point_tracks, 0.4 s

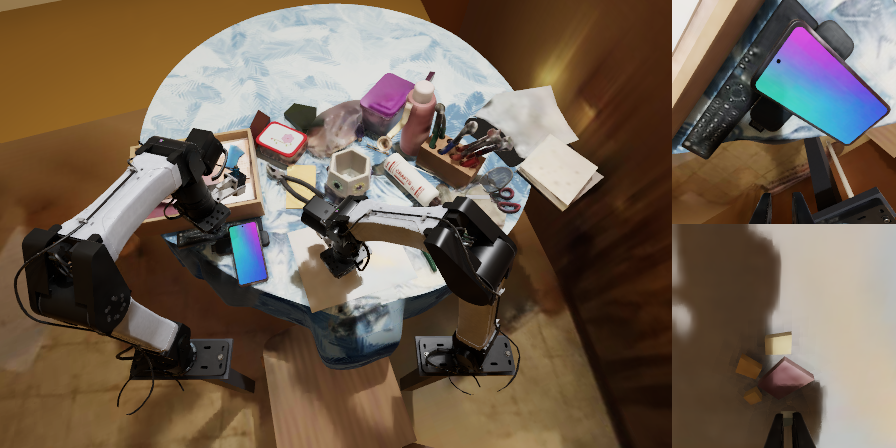R 22 106 889, -1 48 88, 82 -49 28, 8. L -272 10 816, -2 50 87, 80 53 -28, 15. Camera 857, 1 -48 -88
0: (346.7, 246.5, 0.784)
1: (340.5, 270.9, 0.886)
2: (349.8, 264.9, 0.893)
10: (196.5, 198.6, 0.712)
11: (218.8, 232.8, 0.811)
12: (207.8, 224.5, 0.821)

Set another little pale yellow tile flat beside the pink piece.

0: (346.8, 248.2, 0.790)
1: (342.0, 271.3, 0.892)
2: (348.8, 266.9, 0.898)
10: (196.4, 198.7, 0.712)
11: (218.7, 232.8, 0.811)
12: (207.9, 224.6, 0.821)
